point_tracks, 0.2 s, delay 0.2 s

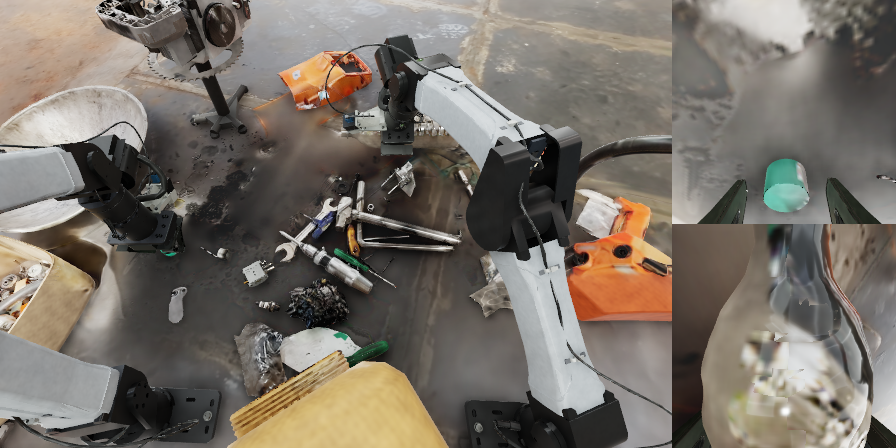R 132 -217 703, 4 2 100, -2 -100 2, 92. L -339 47 597, 2 49 87, 100 -1 -2, 56. Camera 563, -2 -47 -88
0: (400.9, 112.0, 0.583)
1: (392.4, 155.7, 0.701)
2: (391.1, 108.6, 0.704)
10: (129.4, 217.2, 0.492)
11: (185.8, 247.5, 0.596)
12: (148.4, 247.8, 0.597)

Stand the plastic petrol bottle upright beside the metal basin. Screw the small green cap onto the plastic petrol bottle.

0: (404.0, 111.2, 0.585)
1: (393.5, 155.0, 0.703)
2: (393.0, 108.0, 0.706)
10: (129.3, 217.1, 0.492)
11: (185.5, 247.4, 0.596)
12: (148.5, 247.8, 0.597)
